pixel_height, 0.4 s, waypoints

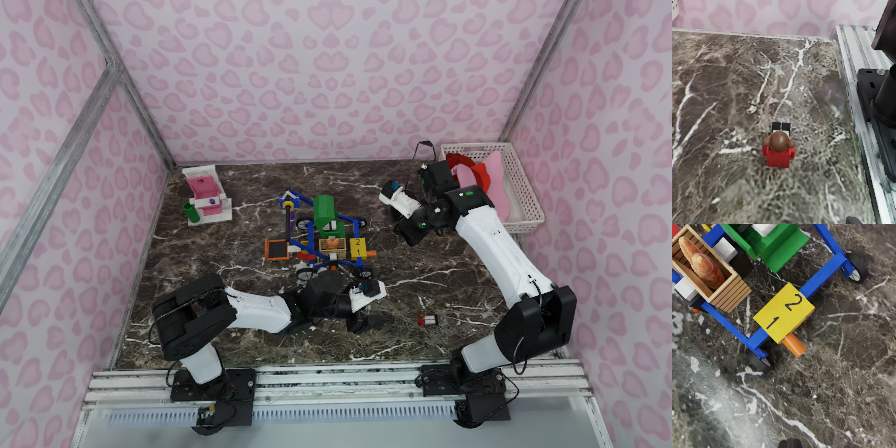R 152 765 491, -44 86 27, 65 9 75, 1. L 112 861 327, 93 34 10, 13 -7 -99, 60. Camera 986, 0 83 55, 100 0 0

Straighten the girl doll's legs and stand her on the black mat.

R397231221496498502501 L400315064506506507501
